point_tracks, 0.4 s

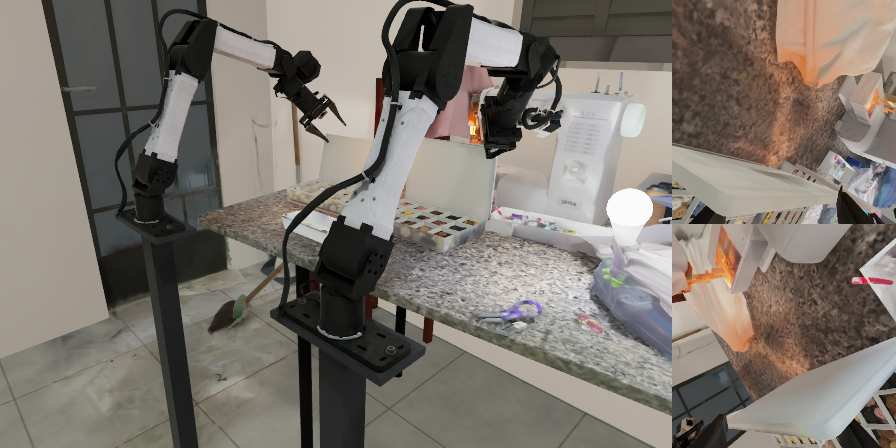R 328 -176 1000, 1 41 91, -3 91 -41, 61. L -5 -261 1305, 70 67 25, 71 -67 -22, 60. Camera 391, 0 -94 -35
0: (508.0, 105.6, 0.890)
1: (487.5, 126.2, 1.016)
2: (491.6, 157.8, 0.983)
10: (303.2, 99.1, 1.275)
11: (344.4, 120.4, 1.296)
12: (324.0, 140.8, 1.314)

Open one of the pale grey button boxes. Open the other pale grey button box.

0: (508.9, 108.0, 0.895)
1: (488.8, 128.8, 1.020)
2: (492.6, 159.9, 0.987)
10: (303.7, 100.5, 1.280)
11: (344.3, 122.3, 1.304)
12: (323.8, 142.2, 1.321)
